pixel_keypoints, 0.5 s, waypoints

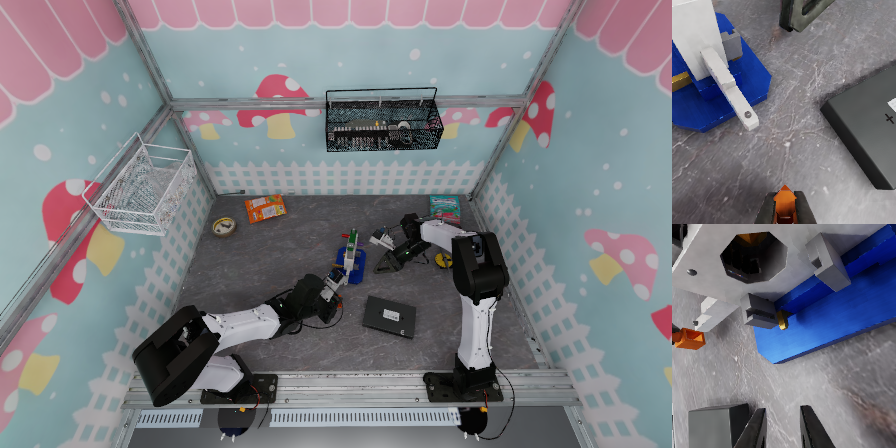R 141 155 938, -75 56 36, 34 -14 93, 23. L 5 233 855, 62 5 78, 68 48 -56, 11. Camera 876, 0 -63 -78

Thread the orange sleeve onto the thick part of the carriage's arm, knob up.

R570550477541587451545586462 L478607520509597511505590502
